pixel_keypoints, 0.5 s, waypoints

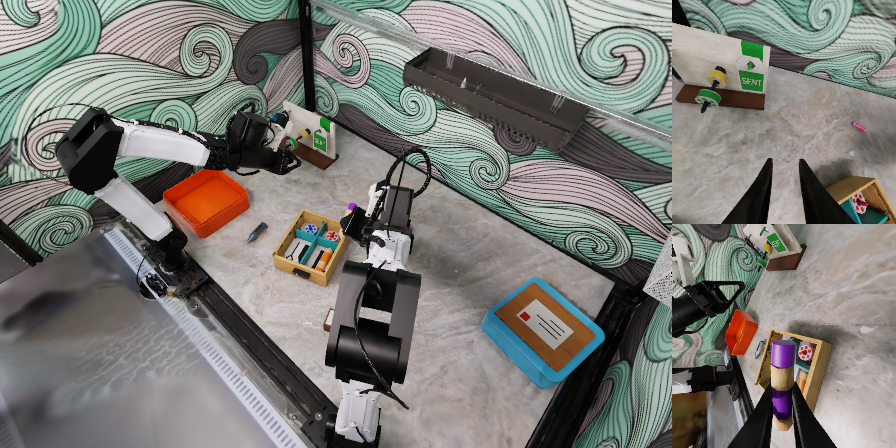R 27 -2 871, -48 -16 86, 75 43 50, 20. L -116 -171 1010, 63 -5 77, 74 33 -59, 30. Camera 821, 0 -64 -77

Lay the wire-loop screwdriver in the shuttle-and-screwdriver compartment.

R522507493497503512508510498 L410374522452370511443365506
